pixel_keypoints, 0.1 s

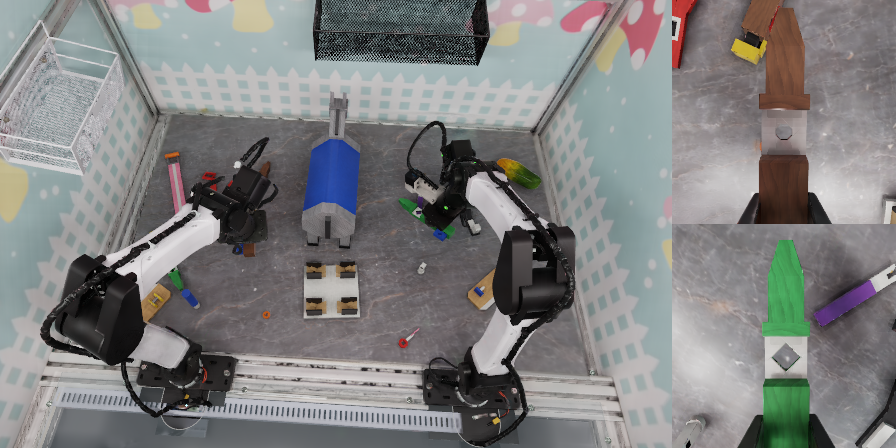R 234 -13 999, -14 31 94, 70 -64 32, 24. L -199 19 949, -3 16 99, 100 -7 4, 24. Camera 944, 1 -49 -87

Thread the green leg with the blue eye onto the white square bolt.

R635496448606534447608523443 L392533498404539498395542497
